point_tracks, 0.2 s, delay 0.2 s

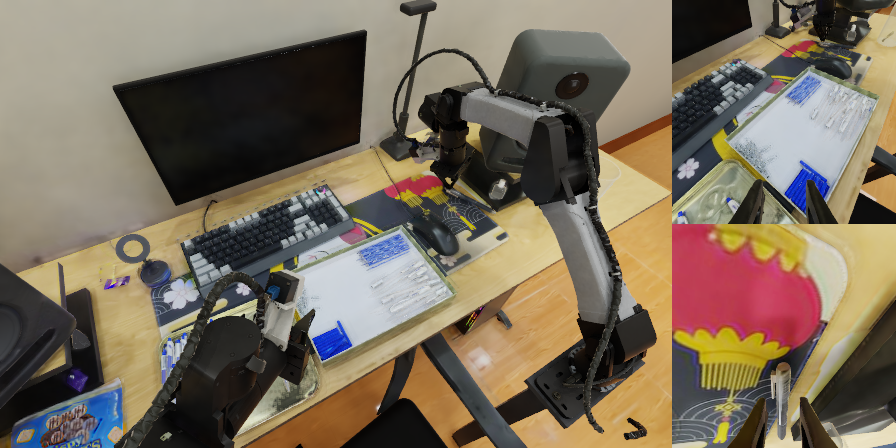R 298 -109 873, 25 57 79, 62 -72 32, 25. L -54 133 507, 38 -35 85, 91 33 -27, 31. Camera 644, 0 -64 -77
0: (452.5, 147.3, 0.779)
1: (446.9, 187.9, 0.866)
2: (455.7, 176.1, 0.880)
10: (252.7, 370.6, 0.405)
11: (315.2, 319.6, 0.500)
12: (285.4, 306.1, 0.514)

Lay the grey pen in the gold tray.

0: (453.1, 150.0, 0.786)
1: (447.4, 190.2, 0.872)
2: (456.6, 178.4, 0.887)
10: (252.8, 370.5, 0.405)
11: (315.4, 319.6, 0.500)
12: (285.2, 306.0, 0.514)
